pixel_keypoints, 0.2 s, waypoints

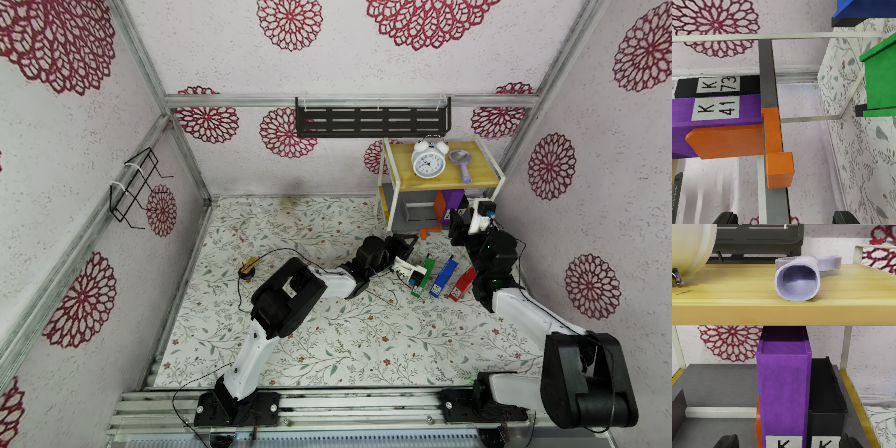R 349 -30 817, -6 -76 64, 100 -5 3, 52. L 225 59 891, 82 -35 44, -10 68 73, 45. Camera 880, 0 -64 -77

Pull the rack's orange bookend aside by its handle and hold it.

R641533506613481505636480505 L546551507574537503579519511
